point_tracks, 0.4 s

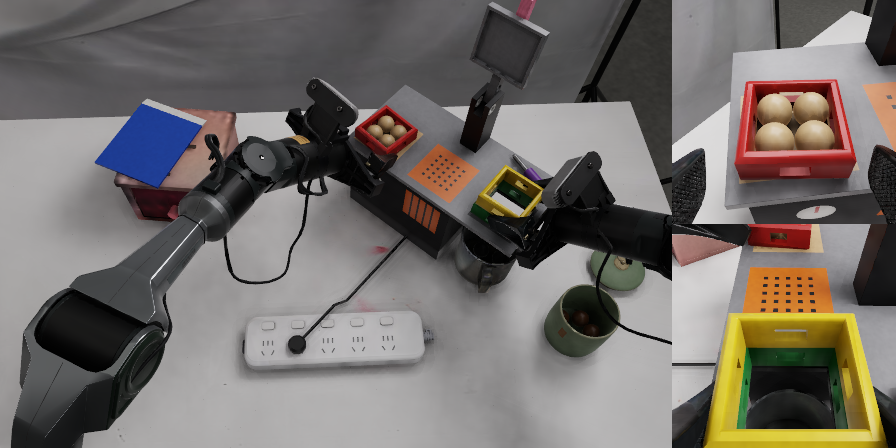R 230 -23 798, -63 -22 74, 66 -65 38, 63. L 41 -113 848, 64 -25 73, 68 64 -37, 87. Camera 847, 0 -51 -86
0: (600.0, 226.2, 0.709)
1: (494.2, 226.9, 0.783)
2: (529.4, 186.3, 0.814)
10: (307.3, 157.5, 0.760)
11: (392.8, 165.8, 0.828)
12: (339.2, 120.4, 0.868)

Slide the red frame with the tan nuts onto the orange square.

0: (600.0, 226.2, 0.709)
1: (496.4, 224.3, 0.785)
2: (527.3, 188.7, 0.812)
10: (325.1, 147.5, 0.772)
11: (408.0, 156.7, 0.840)
12: (354.2, 112.2, 0.880)
